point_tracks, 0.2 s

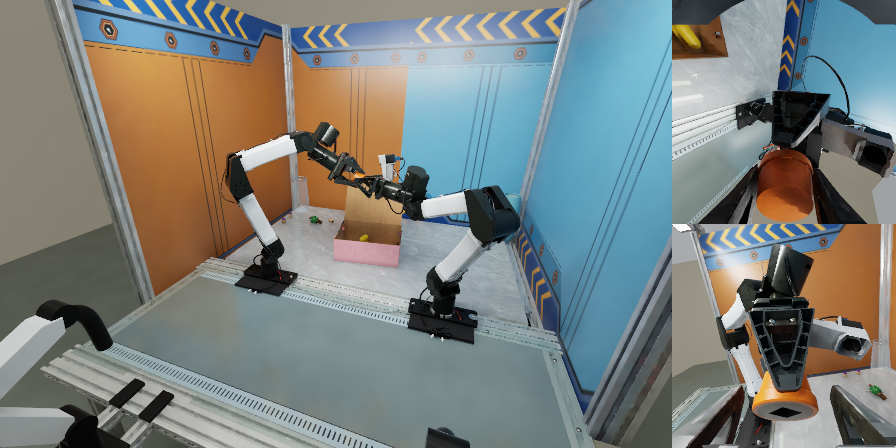R 84 -148 1040, -89 -36 27, 36 -22 90, 80. L 75 -153 1042, 83 55 -11, 48 -79 -38, 50. Camera 634, 0 -92 -39
0: (394.2, 191.9, 1.007)
1: (356.2, 181.8, 0.995)
2: (364.8, 179.0, 1.085)
10: (329.0, 160.2, 1.055)
11: (363.4, 170.1, 1.028)
12: (353.1, 187.5, 1.055)

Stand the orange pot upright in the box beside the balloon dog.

0: (393.9, 192.0, 1.007)
1: (357.8, 181.2, 1.012)
2: (362.9, 179.6, 1.066)
10: (329.0, 160.2, 1.055)
11: (360.2, 175.6, 1.037)
12: (356.2, 182.2, 1.047)
